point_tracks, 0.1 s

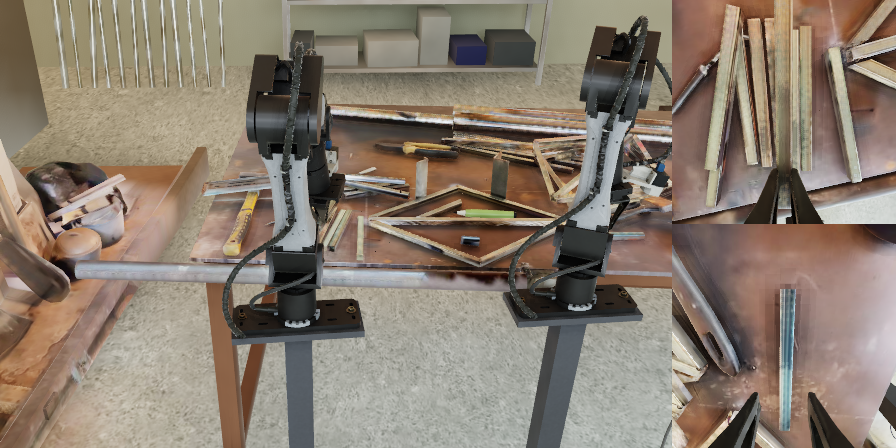R 519 -10 1378, 15 86 50, 4 50 -87, 40. L -29 -13 1349, 11 68 72, 96 11 -25, 11. Camera 710, 0 -87 -49
0: (606.5, 163.1, 1.319)
1: (598.5, 211.3, 1.404)
2: (610.0, 226.4, 1.352)
10: (312.3, 170.4, 1.263)
11: (328.8, 217.9, 1.345)
12: (313.0, 216.2, 1.353)

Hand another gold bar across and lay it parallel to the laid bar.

0: (593.7, 139.7, 1.270)
1: (571.4, 183.6, 1.370)
2: (586.5, 202.6, 1.325)
10: (327.6, 137.6, 1.240)
11: (357.5, 189.2, 1.304)
12: (347.8, 190.5, 1.313)
